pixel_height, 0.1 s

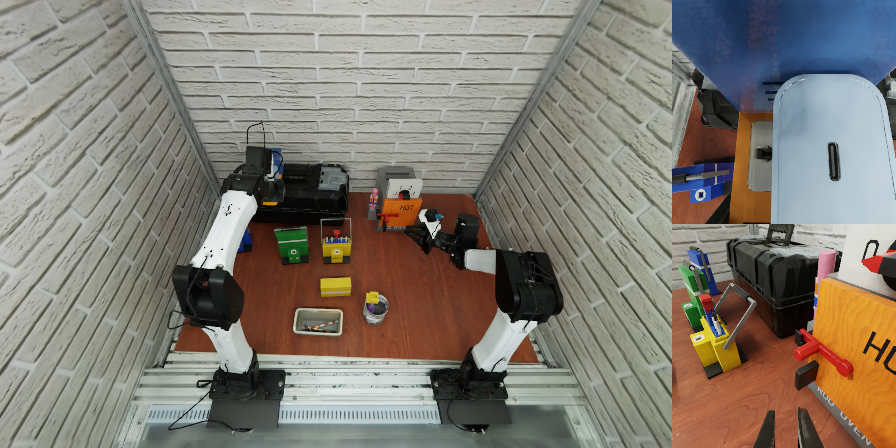R 254 740 558, -82 23 53, 54 -1 84, 13. L -201 600 605, -5 72 69, 100 5 3, 49. Camera 885, 1 78 62, 100 -1 0

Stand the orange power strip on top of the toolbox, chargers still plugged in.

R409230145500501500499 L266187271499510496458
